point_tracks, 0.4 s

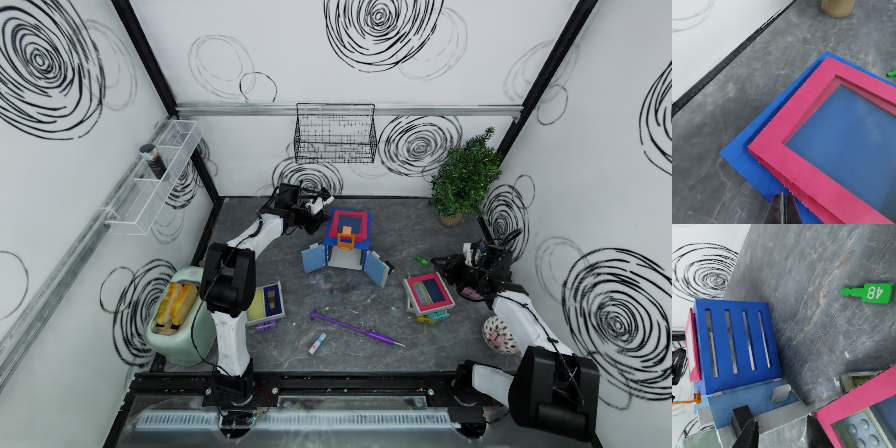R 315 124 860, -52 -18 84, 48 75 46, 30. L -30 -24 956, 67 4 74, 54 65 -53, 0. Camera 888, 1 -64 -77
0: (472.6, 276.7, 0.760)
1: (434.2, 258.3, 0.849)
2: (439.2, 269.0, 0.871)
10: (301.0, 215.0, 0.867)
11: (328.9, 219.1, 0.951)
12: (325.9, 215.4, 0.961)

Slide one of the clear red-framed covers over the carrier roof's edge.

0: (443.4, 253.3, 0.828)
1: (408.0, 231.1, 0.857)
2: (406.0, 240.3, 0.897)
10: (301.9, 215.7, 0.873)
11: (330.4, 219.7, 0.953)
12: (327.5, 216.0, 0.964)
